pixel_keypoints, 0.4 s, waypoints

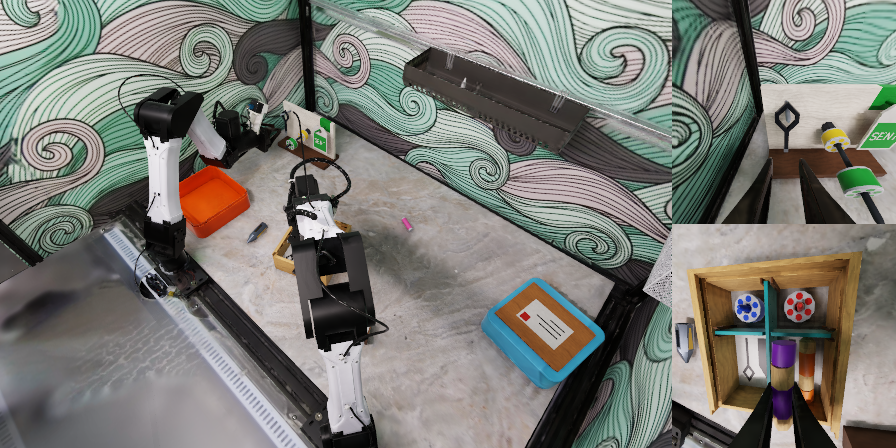R -55 64 919, -3 36 93, 91 40 -13, 20. L -198 -305 1194, 63 -45 63, 77 48 -42, 30. Camera 821, 0 -64 -77

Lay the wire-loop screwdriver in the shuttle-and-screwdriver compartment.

R477514501473534500483541502 L411375502445362504436355500
